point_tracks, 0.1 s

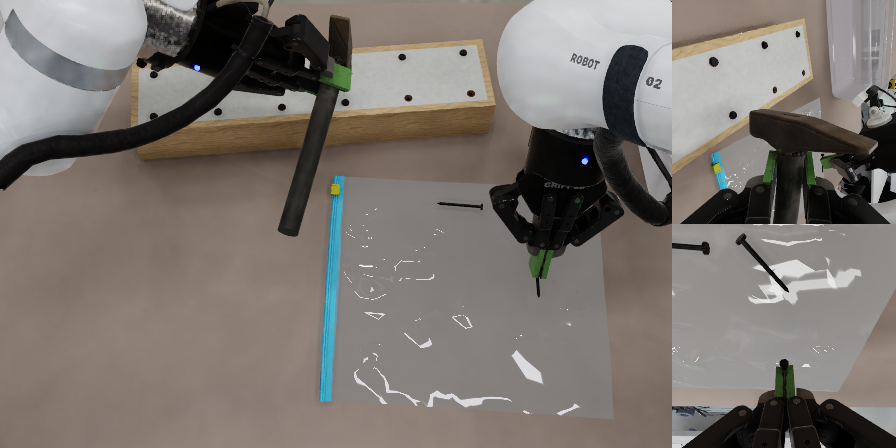R 205 39 874, -8 80 59, 100 6 5, 2. L -5 -142 872, 81 24 54, 58 -20 -79, 23. Camera 854, 0 -45 -89
0: (567.6, 161.7, 0.803)
1: (529.1, 261.8, 0.873)
2: (550.3, 263.0, 0.874)
10: (226.6, 39.6, 0.807)
11: (343.9, 74.9, 0.855)
12: (319.2, 88.9, 0.888)

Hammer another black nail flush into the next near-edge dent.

0: (606.5, 124.3, 0.762)
1: (539.7, 227.2, 0.829)
2: (557.0, 228.0, 0.836)
10: (226.6, 39.6, 0.807)
11: (337.1, 78.7, 0.864)
12: (325.5, 85.3, 0.880)
